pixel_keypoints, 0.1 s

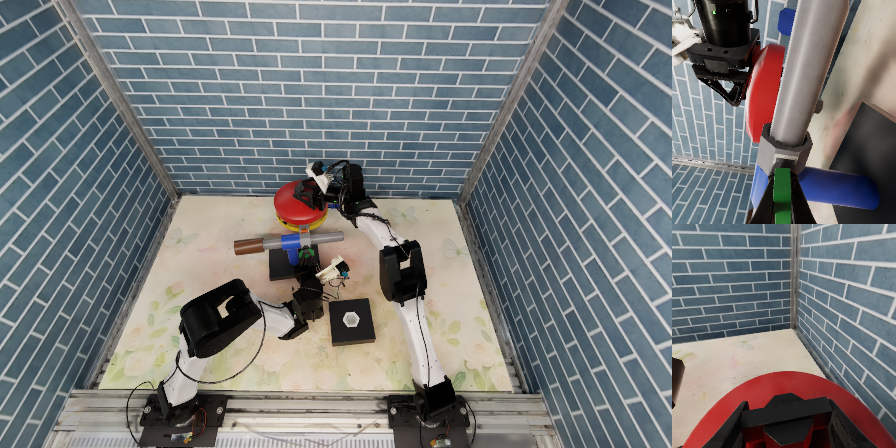R -113 -109 959, -96 -15 23, 26 -76 59, 54. L -87 92 906, -14 -77 63, 22 59 77, 8. Camera 899, 2 -62 -78

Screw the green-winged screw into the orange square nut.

R501456498461459501468439493 L475599500475554516468537482
